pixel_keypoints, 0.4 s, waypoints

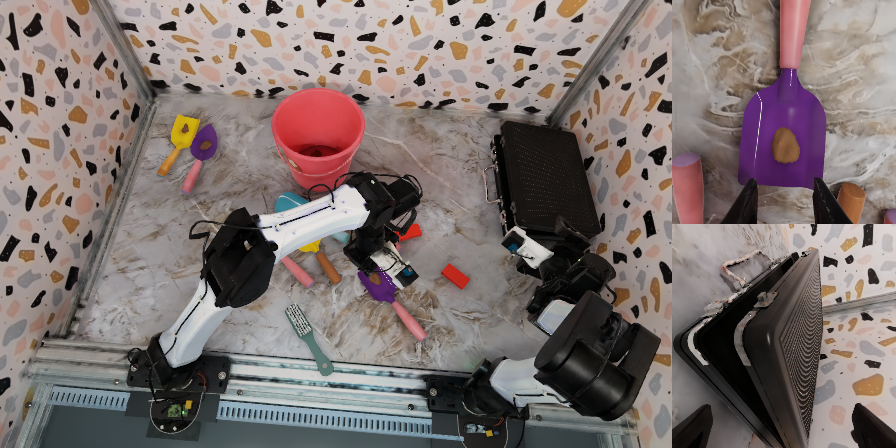R 464 25 895, 17 -67 72, 38 -63 -68, 92. L 83 93 880, 14 62 77, -75 57 -33, 32. Camera 891, 2 -46 -89

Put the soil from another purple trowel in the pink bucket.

R719578501689538498723493504 L535514497530574498547553498
